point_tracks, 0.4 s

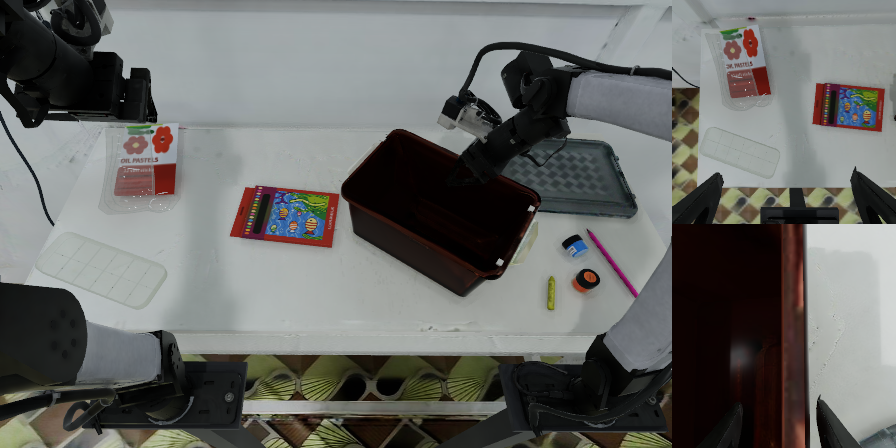R 224 -93 738, -50 37 78, 58 -53 62, 50. L -279 -137 498, -1 11 99, 100 3 1, 92. Camera 654, 2 -58 -82
0: (513.0, 138.3, 0.645)
1: (450.2, 182.3, 0.717)
2: (465.1, 164.9, 0.760)
10: (42.1, 64.5, 0.379)
11: (156.7, 115.1, 0.499)
12: (66.4, 112.4, 0.498)

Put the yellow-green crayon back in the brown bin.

0: (512.9, 136.3, 0.645)
1: (447.6, 183.6, 0.712)
2: (468.3, 158.8, 0.769)
10: (42.0, 64.4, 0.379)
11: (156.6, 115.0, 0.499)
12: (66.3, 112.3, 0.498)
